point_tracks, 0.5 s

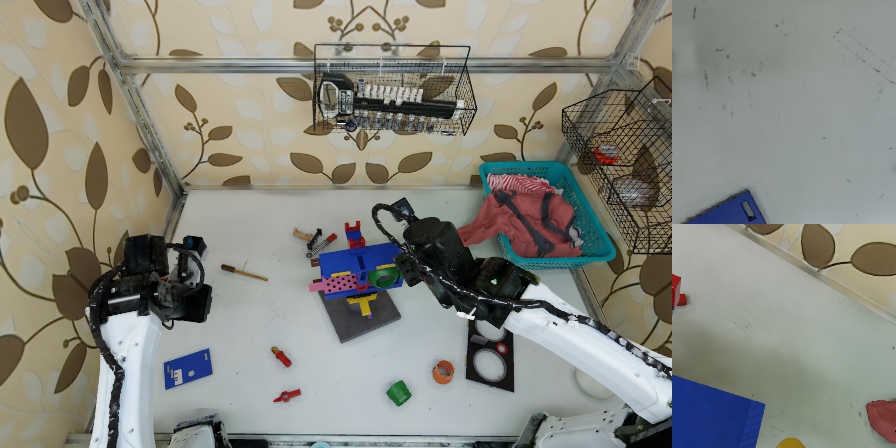R 145 32 743, -13 -32 94, 87 -49 -5, 10. L -265 151 760, 9 21 97, 99 10 -11, 15. Camera 893, -2 -63 -78
0: (435.0, 267.1, 0.631)
1: (405.1, 244.3, 0.744)
2: (418.7, 236.8, 0.743)
10: (169.4, 299.7, 0.643)
11: (208.9, 302.0, 0.758)
12: (192.0, 299.8, 0.762)

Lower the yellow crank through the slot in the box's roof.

0: (379.4, 286.3, 0.672)
1: (357.7, 236.2, 0.751)
2: (367.8, 234.6, 0.754)
10: (169.5, 299.7, 0.643)
11: (209.2, 302.0, 0.758)
12: (192.0, 299.8, 0.762)
